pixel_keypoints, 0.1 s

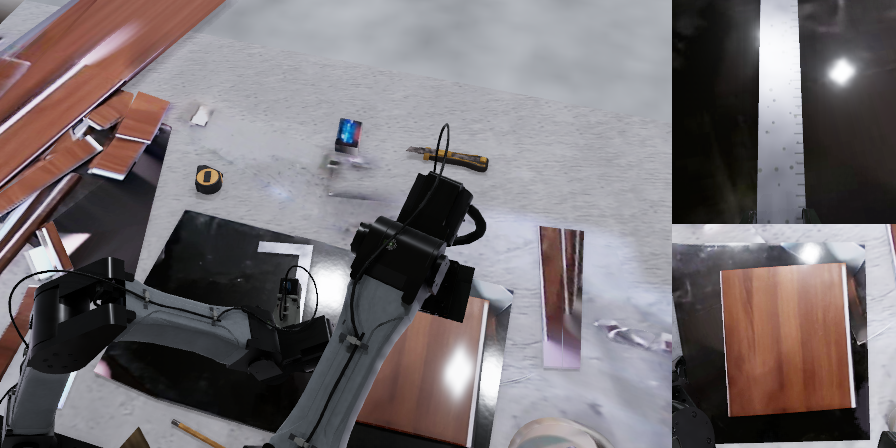R 100 81 851, 13 20 97, 96 23 -17, 92. L -77 199 1118, 7 -1 100, 99 7 -7, 23. Camera 1035, 0 -61 -79

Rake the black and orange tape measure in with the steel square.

R575576500 L440702505454680506443678504
